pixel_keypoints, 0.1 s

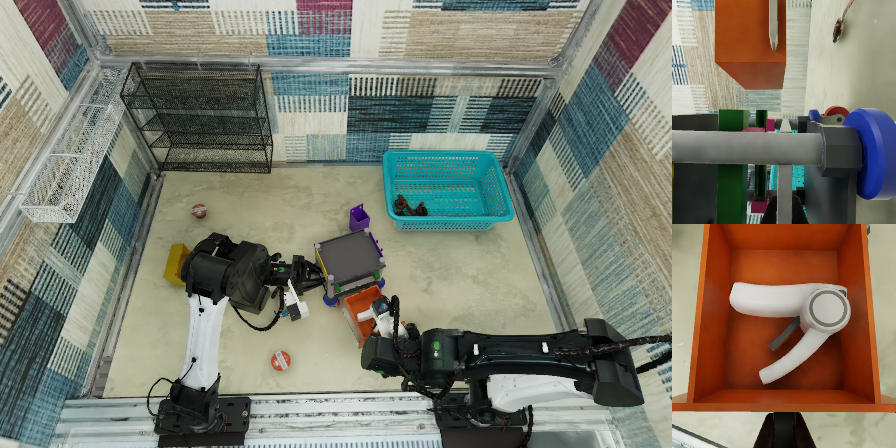R 110 261 885, -21 4 98, 91 -35 21, 11. L -20 134 1009, 100 5 -2, -2 58 81, 6. Camera 982, 1 -57 -82

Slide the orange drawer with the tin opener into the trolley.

R569697498545673499553668497 L445576500492582497492577503
